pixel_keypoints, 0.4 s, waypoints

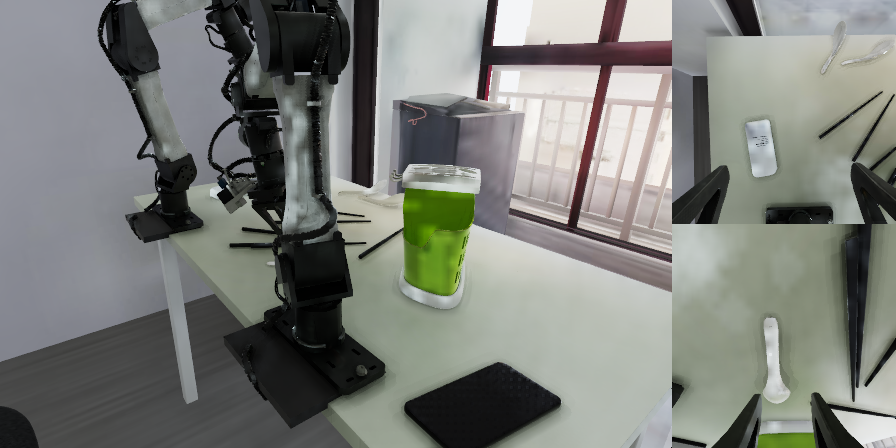R -96 5 785, 18 92 34, 23 -38 90, 38. L -197 -367 1110, 39 73 57, 59 27 -76, 94. Camera 362, 0 -93 -36

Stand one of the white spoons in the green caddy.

R434423502446524499454508494
